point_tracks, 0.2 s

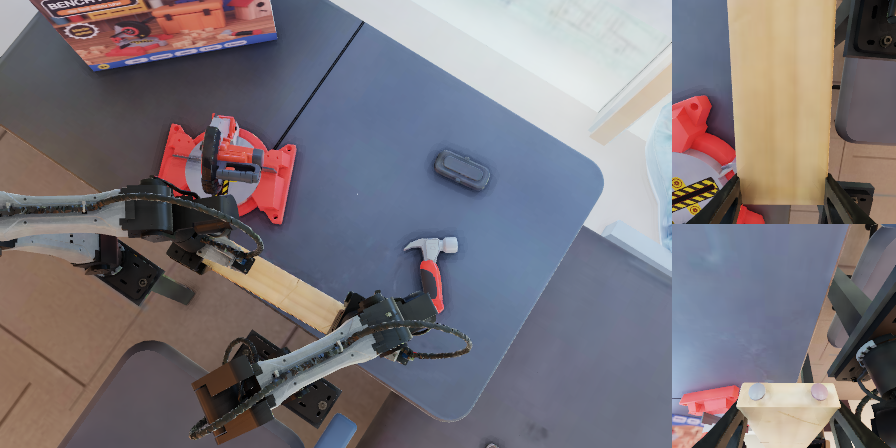R 9 177 1234, -29 5 96, -47 86 -18, 61. L -218 49 1242, 23 32 92, -48 86 -18, 60. Camera 1355, 0 -20 -98
0: (363.1, 329.5, 1.119)
1: (351.6, 302.9, 1.241)
2: (330.4, 342.8, 1.226)
10: (187.1, 230.3, 1.132)
11: (203.7, 270.5, 1.235)
12: (226.7, 232.2, 1.249)

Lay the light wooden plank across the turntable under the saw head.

0: (342.4, 313.0, 1.125)
1: (331.3, 291.1, 1.246)
2: (312.5, 325.0, 1.232)
10: (165.1, 216.8, 1.134)
11: (185.3, 256.0, 1.238)
12: (205.3, 222.8, 1.251)
